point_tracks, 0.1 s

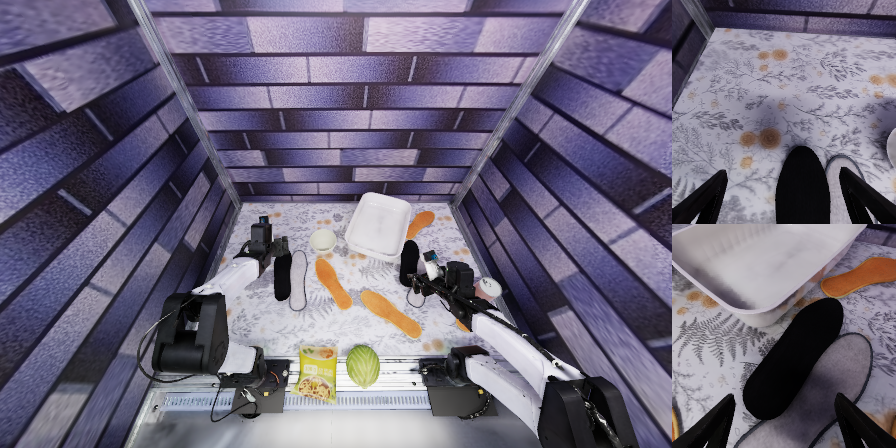R 311 183 771, -24 -17 96, 95 -26 19, 82. L -255 76 821, -13 -13 98, 99 -9 12, 94. Camera 798, 0 -64 -77
0: (443.5, 288.5, 0.656)
1: (407.6, 277.6, 0.761)
2: (431.7, 269.3, 0.780)
10: (265.5, 251.1, 0.703)
11: (286.3, 241.8, 0.828)
12: (256.7, 244.8, 0.814)

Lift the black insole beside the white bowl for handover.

0: (438.6, 300.3, 0.627)
1: (402.6, 303.5, 0.720)
2: (421.6, 287.1, 0.757)
10: (268.4, 247.8, 0.720)
11: (290.0, 252.0, 0.840)
12: (261.0, 255.1, 0.828)
